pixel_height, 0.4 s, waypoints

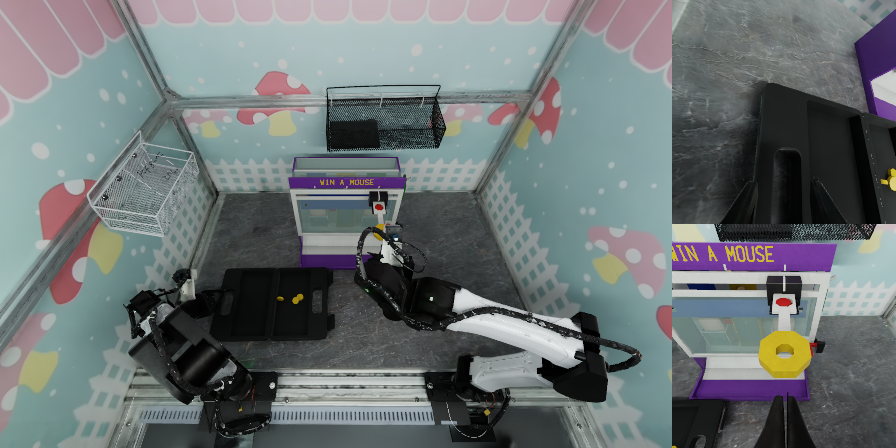R 117 581 380, 1 33 94, 100 0 -1, 0. L -377 811 364, 30 61 74, 89 -46 2, 37. Camera 881, 0 78 62, 100 1 0

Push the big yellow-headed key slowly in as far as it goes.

R381246296498497500500 L216295070500500500499
